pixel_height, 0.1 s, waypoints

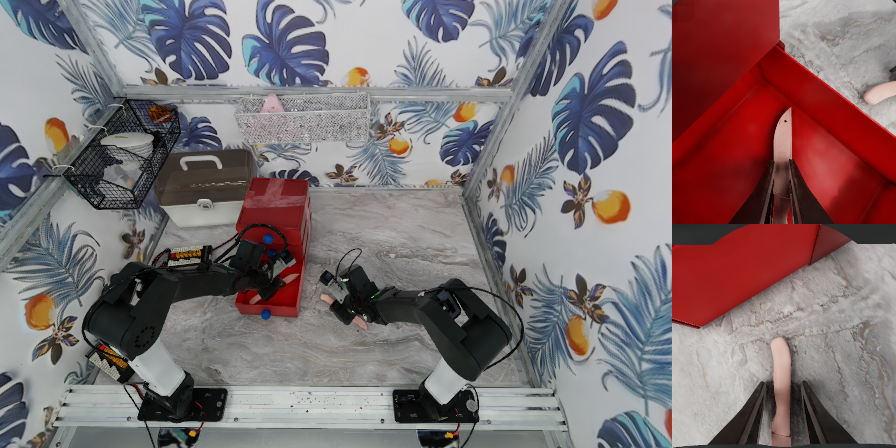R 4 858 384, -46 81 35, 60 0 80, 38. L -169 848 449, 46 81 35, 61 0 -79, 17. Camera 872, 0 78 63, 100 0 0

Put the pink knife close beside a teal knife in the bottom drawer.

R337305011499500499499 L281283023500501501483
